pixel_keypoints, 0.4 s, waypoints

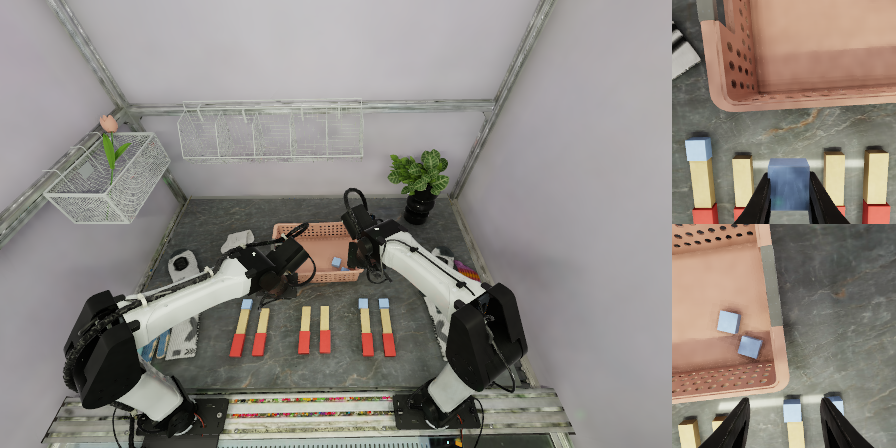R 81 109 760, 0 31 95, 99 10 -3, 52. L -151 183 739, -2 35 94, 100 4 1, 26. Camera 790, 0 -64 -77

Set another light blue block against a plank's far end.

R513516531501532528525538519 L436602523450603524443603525
